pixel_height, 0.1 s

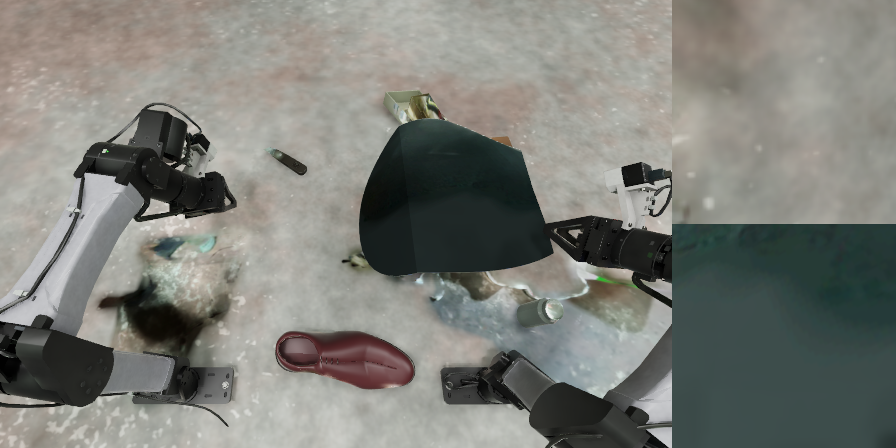R 358 501 230, -44 67 60, 88 47 11, 35. L -226 603 333, 31 91 26, 95 -32 0, 36. Camera 815, 0 90 43, 100 0 0

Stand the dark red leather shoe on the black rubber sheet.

R536245307495494494501 L195207217493501522501
